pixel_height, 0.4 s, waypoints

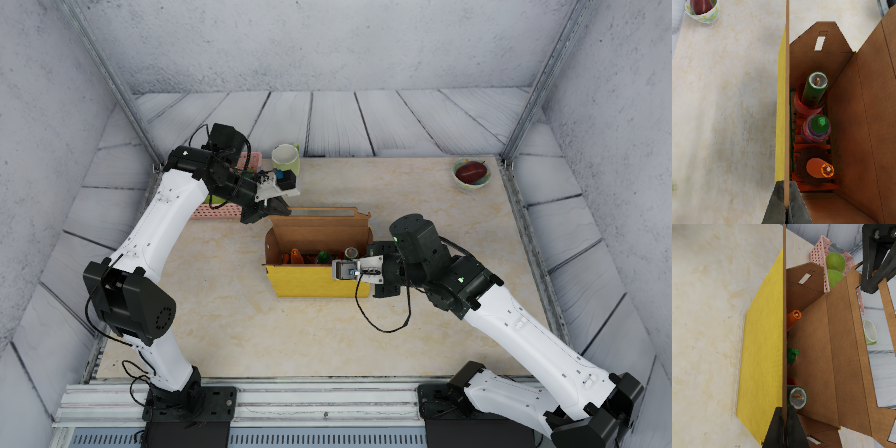R 27 684 352, -69 62 38, 1 -52 85, 2. L -121 677 485, 70 71 7, 0 10 -99, 2. Camera 950, -1 83 55, 100 2 0

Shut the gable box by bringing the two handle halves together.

R356251265469500501498 L288226249488501500498
